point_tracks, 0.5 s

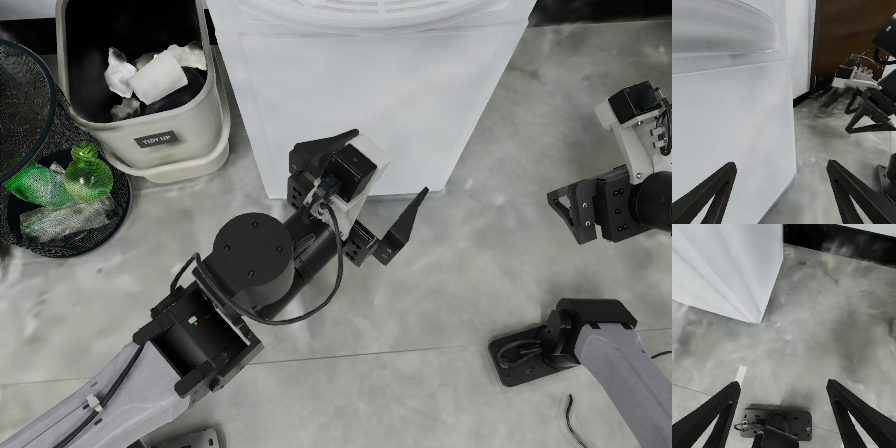R 301 -45 549, -20 -23 95, 94 -32 12, 89. L 49 -58 476, 67 -67 32, 73 66 -16, 91. Camera 745, 0 -35 -94
0: (682.5, 204.5, 0.434)
1: (549.5, 200.3, 0.542)
2: (629.9, 171.6, 0.555)
10: (302.1, 247.7, 0.438)
11: (424.6, 203.6, 0.468)
12: (343.7, 133.8, 0.485)

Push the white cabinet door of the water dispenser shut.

0: (682.5, 204.5, 0.434)
1: (549.5, 200.2, 0.542)
2: (629.8, 171.6, 0.555)
10: (302.2, 247.1, 0.436)
11: (425.5, 201.7, 0.465)
12: (343.0, 131.6, 0.482)
